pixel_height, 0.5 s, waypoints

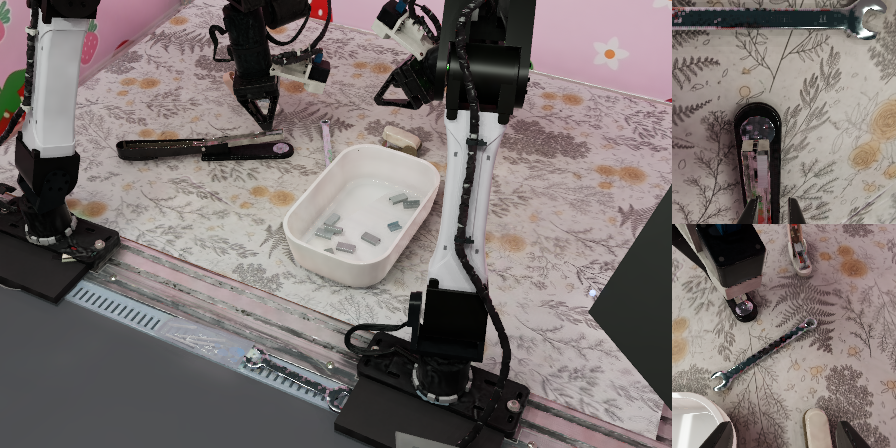R 75 655 997, -68 64 36, 50 5 87, 57. L -125 720 1013, 12 99 -10, 3 -10 -99, 17. Camera 795, -1 69 73, 100 2 0

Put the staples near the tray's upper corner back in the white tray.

R392089139500500500501 L272121068504500499499
